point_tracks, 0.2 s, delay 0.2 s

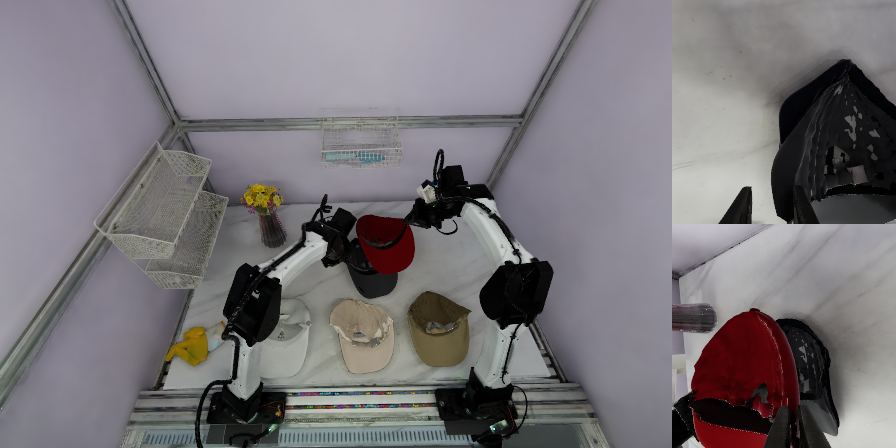R 230 -10 877, -53 24 81, 83 35 43, 7. L 11 109 920, 15 31 94, 89 -46 1, 27. Camera 883, -1 -64 -77
0: (439.5, 210.1, 0.780)
1: (405.0, 219.2, 0.871)
2: (411.1, 222.3, 0.883)
10: (333.6, 248.4, 0.807)
11: (345.5, 253.2, 0.920)
12: (333.1, 259.7, 0.920)

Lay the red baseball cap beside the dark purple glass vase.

0: (439.2, 210.6, 0.781)
1: (405.7, 220.0, 0.875)
2: (410.2, 222.3, 0.884)
10: (330.1, 261.9, 0.742)
11: (345.2, 260.1, 0.855)
12: (331.8, 267.4, 0.859)
